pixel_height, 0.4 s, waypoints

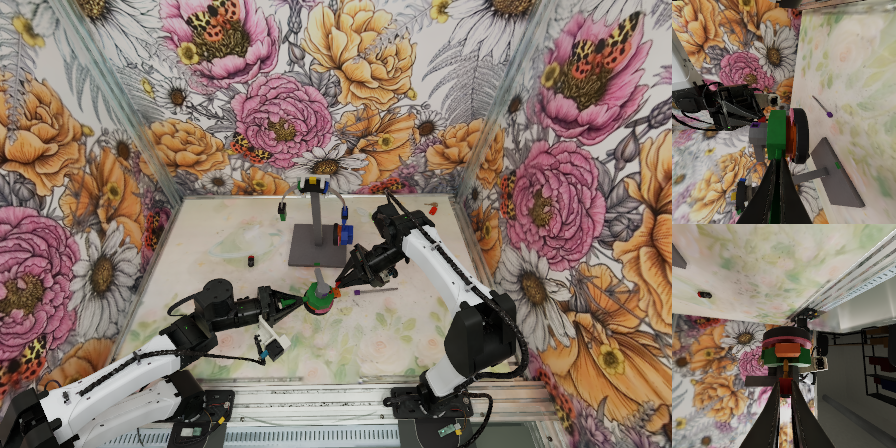R 14 647 358, -79 55 -25, 32 3 -95, 13. L -96 666 315, 92 22 33, -22 97 -4, 7. Camera 887, 0 77 64, 100 0 0

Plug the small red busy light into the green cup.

R340281255502500506487 L296302221499500500493
